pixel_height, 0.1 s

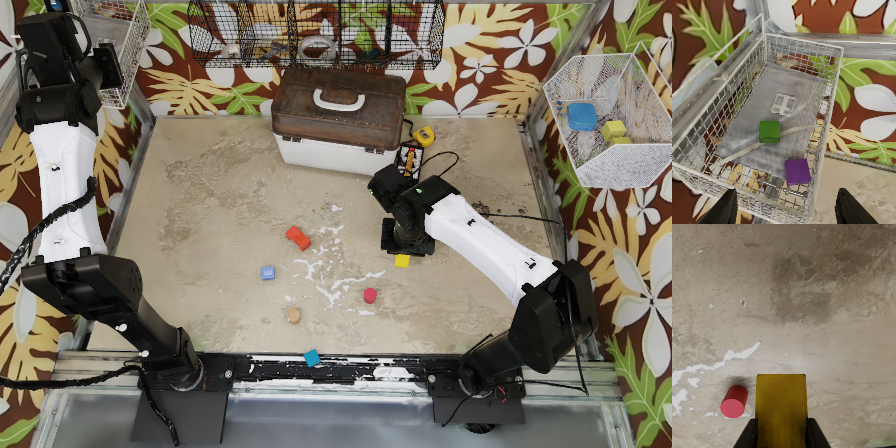R 129 783 372, 4 99 15, 99 -2 -12, 28. L -455 487 619, -34 37 86, 94 14 31, 54. Camera 925, -2 87 48, 100 2 0

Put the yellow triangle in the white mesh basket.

R419229185516508496472 L109087401482504489501
